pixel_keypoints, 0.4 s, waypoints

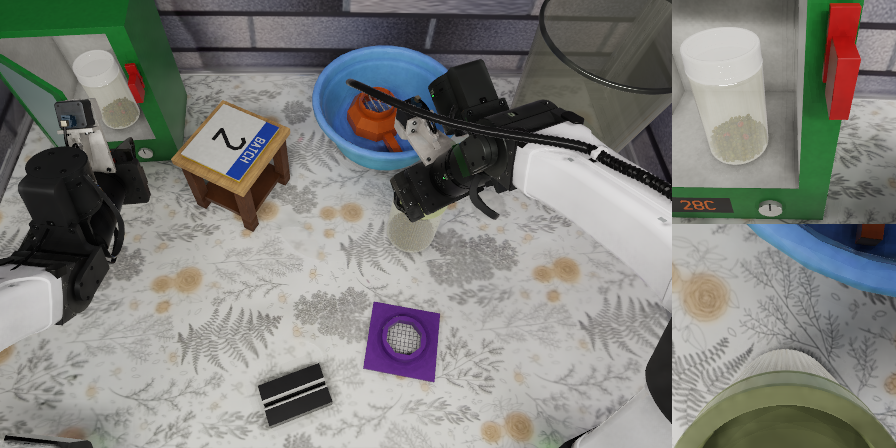R 128 -48 696, -21 15 96, 87 -43 26, 81. L -307 -108 668, -12 -69 71, 99 -9 8, 32. Camera 709, 2 -49 -87

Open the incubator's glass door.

R625419500567466506606436494 L221496479267404481224410479
